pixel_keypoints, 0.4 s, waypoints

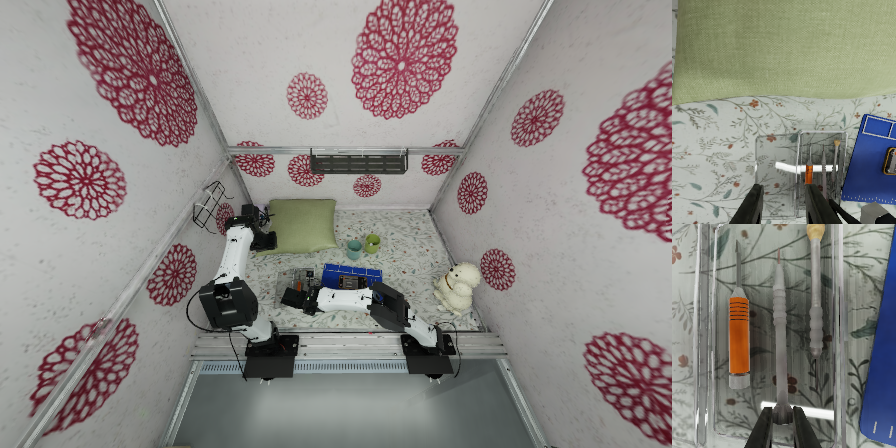R -134 328 843, -22 22 95, 97 11 20, 14. L -275 99 813, 14 39 91, 98 -17 -8, 30. Camera 887, 1 -66 -75

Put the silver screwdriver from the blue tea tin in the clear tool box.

R472616498467609499472609496 L423521500443533499430536500
